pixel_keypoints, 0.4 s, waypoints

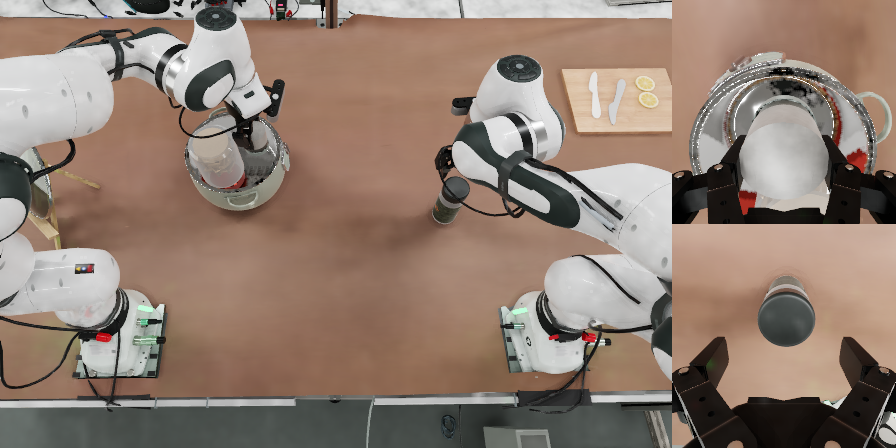R 293 -118 1049, 0 38 92, 100 -9 3, 88. L -202 -213 1092, 0 40 92, -17 90 -39, 59. Camera 1148, 0 -39 -92

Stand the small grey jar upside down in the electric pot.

R629416582595454574639448573 L414358581420407581424389566
